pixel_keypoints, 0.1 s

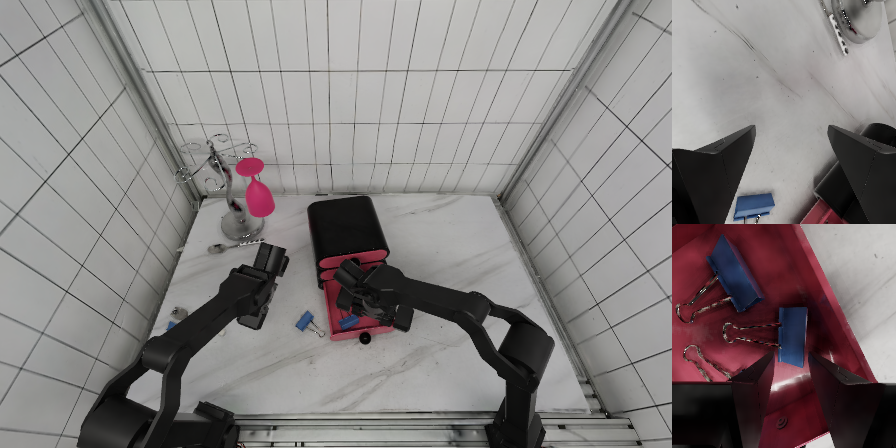R 100 242 795, 7 47 88, 94 27 -22, 31. L -184 170 790, -13 15 98, 36 -91 19, 67. Camera 802, 0 -64 -77

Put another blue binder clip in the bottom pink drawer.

R540617494527628496548639494 L427599500439569501424620499
